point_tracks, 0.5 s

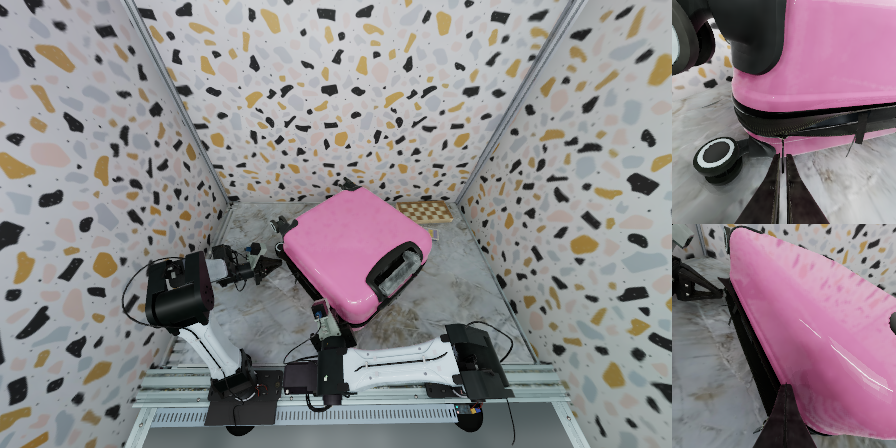R -6 251 622, -1 -42 91, 94 -31 -14, 0. L -213 142 813, 88 -17 43, 44 62 -65, 5. Camera 802, 1 -64 -77
0: (333.6, 354.9, 0.513)
1: (330.3, 314.9, 0.623)
2: (337.1, 313.1, 0.620)
10: (242.7, 271.6, 0.761)
11: (278.7, 265.4, 0.804)
12: (276.8, 260.3, 0.821)

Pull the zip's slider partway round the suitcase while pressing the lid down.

0: (346.9, 349.8, 0.522)
1: (344.2, 310.5, 0.631)
2: (350.9, 308.7, 0.627)
10: (243.3, 284.1, 0.729)
11: (279.3, 275.3, 0.791)
12: (277.1, 272.1, 0.805)
